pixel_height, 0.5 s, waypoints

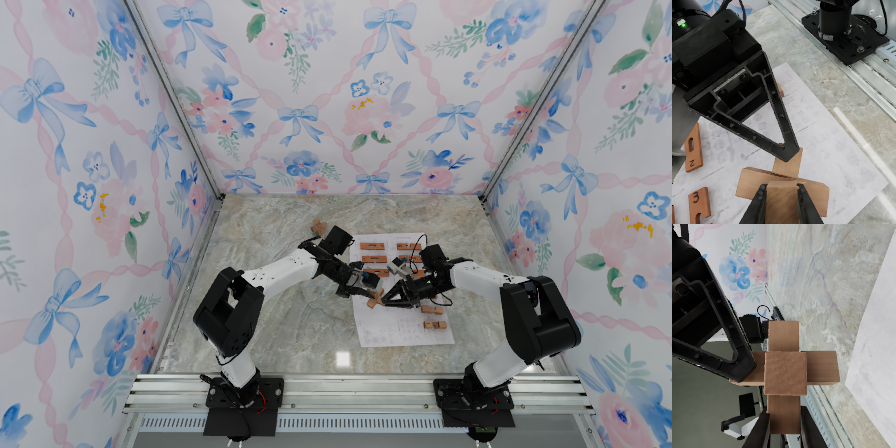R 147 759 334, -93 29 -22, 29 96 6, 18. L 106 738 349, 79 55 -26, -43 21 -88, 17. Camera 879, 0 78 63, 100 -1 0

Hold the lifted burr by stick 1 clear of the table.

R387301120500501500487 L372292140471409495487
